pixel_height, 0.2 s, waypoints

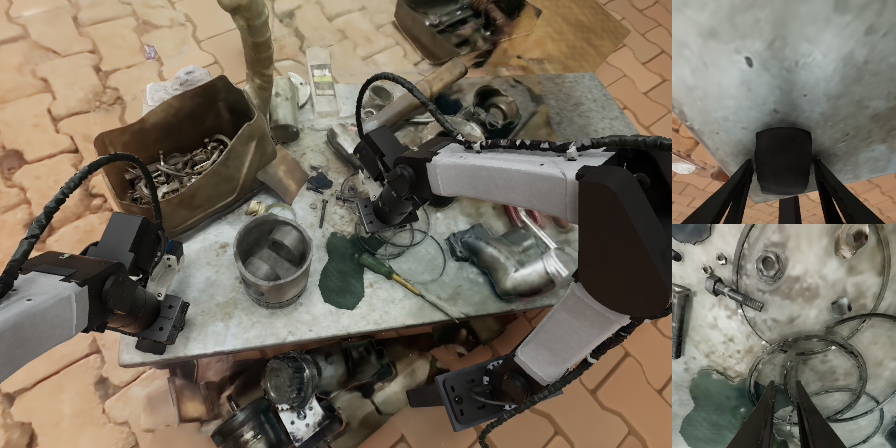R 158 603 332, -4 99 14, 95 -1 30, 22. L -209 610 135, 2 100 8, 98 0 -20, 63. Camera 623, 11 87 48, 99 -13 0

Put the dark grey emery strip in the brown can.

R375227021500500500497 L161321013500500500499
